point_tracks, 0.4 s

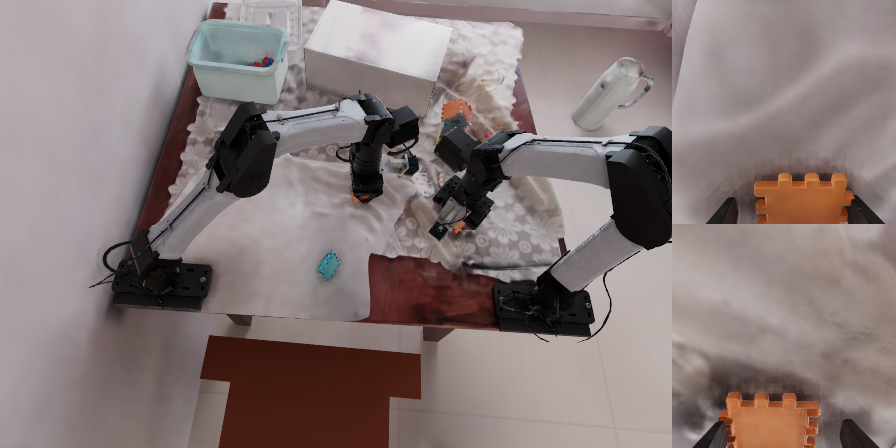R 269 -16 909, -4 44 90, -75 -61 27, 65. L 66 -86 939, 0 44 90, 8 89 -44, 65. Camera 819, 1 -45 -89
0: (471.3, 189.8, 0.801)
1: (468.6, 228.2, 0.898)
2: (438.2, 205.9, 0.920)
10: (367.5, 157.7, 0.832)
11: (365.6, 203.2, 0.920)
12: (361.8, 172.6, 0.958)

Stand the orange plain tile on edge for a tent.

0: (472.3, 192.2, 0.804)
1: (470.2, 230.9, 0.899)
2: (440.0, 208.9, 0.923)
10: (368.3, 159.1, 0.829)
11: (365.9, 204.7, 0.918)
12: (362.3, 174.2, 0.955)
